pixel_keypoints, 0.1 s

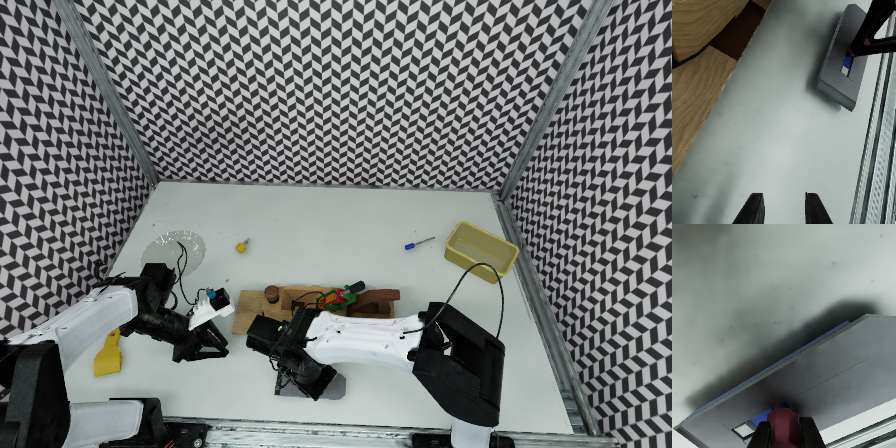R -57 329 738, -1 63 77, 78 49 -39, 16. L -243 261 747, 69 52 50, 32 40 -86, 24. Camera 817, 1 -65 -76

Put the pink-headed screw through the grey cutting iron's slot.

R470706499470730495476739503 L334652500387696496386671504
